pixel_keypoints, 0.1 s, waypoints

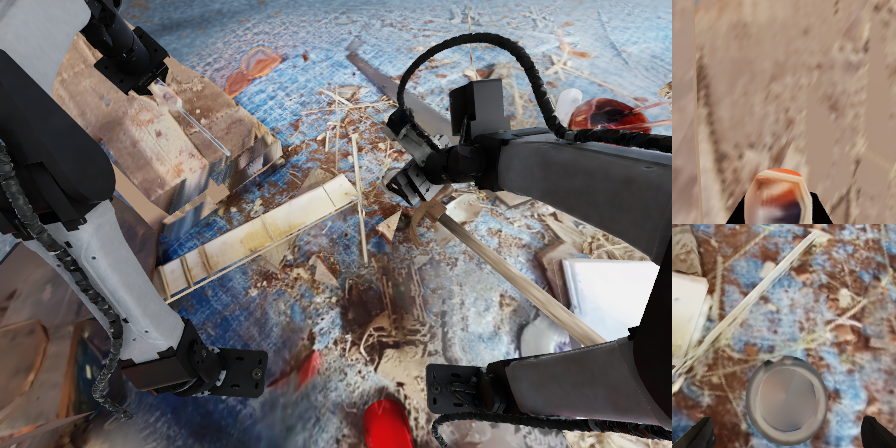R 133 -98 579, -37 -6 93, 69 -68 23, 81. L -353 -270 586, -17 4 99, 65 -74 14, 30. Camera 567, -4 -37 -93

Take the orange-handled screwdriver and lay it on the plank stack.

R607418543548454534583405537 L286234515328279511311302513
